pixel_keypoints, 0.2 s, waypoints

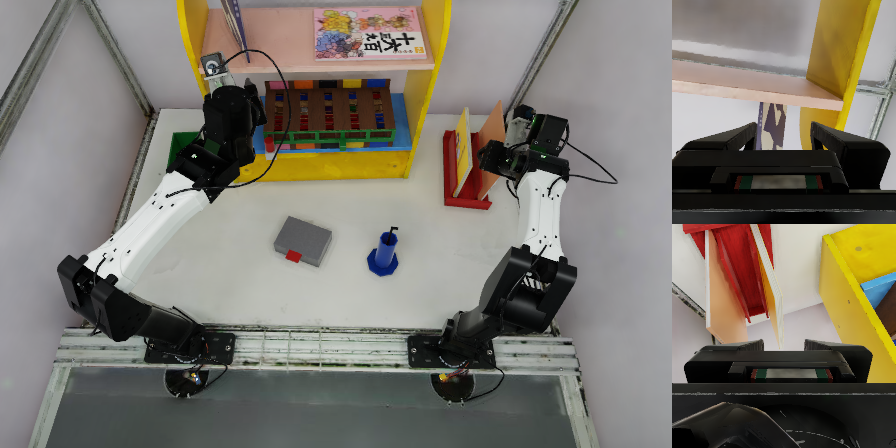R 358 -159 933, -13 -30 95, -95 -25 -21, 39. L -195 -265 777, -15 -79 59, -98 22 4, 50. Camera 969, 1 -49 -87

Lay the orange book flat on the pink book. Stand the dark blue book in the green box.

R688396509669396509650389514 L407335471384279462417267471
